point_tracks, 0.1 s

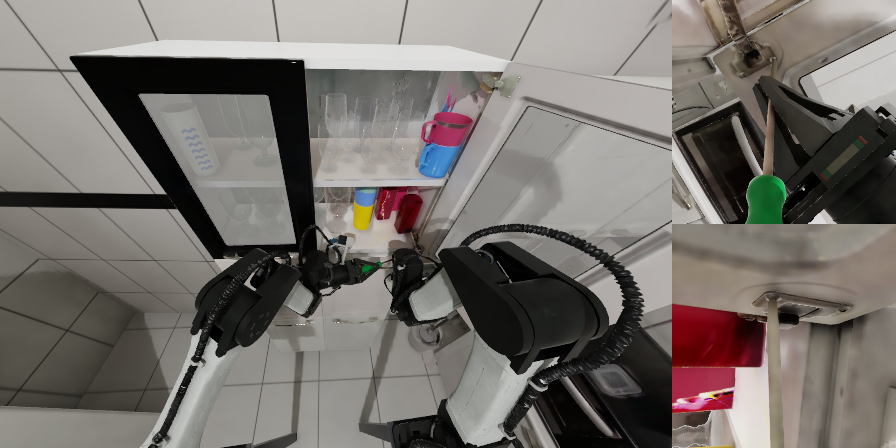R 225 100 658, 32 -36 87, 13 93 34, 4. L 109 132 613, 96 -16 23, 17 -30 -94, 52. Camera 582, 2 -70 -72
0: (404.3, 276.8, 0.553)
1: (405.4, 251.6, 0.654)
2: (405.5, 258.2, 0.662)
10: (334.0, 276.2, 0.586)
11: (376.5, 266.4, 0.580)
12: (368.4, 268.7, 0.647)

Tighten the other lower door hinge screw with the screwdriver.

0: (404.3, 276.9, 0.554)
1: (405.4, 252.2, 0.655)
2: (405.5, 257.6, 0.662)
10: (331.6, 276.5, 0.589)
11: (373.3, 264.6, 0.585)
12: (365.8, 268.8, 0.651)
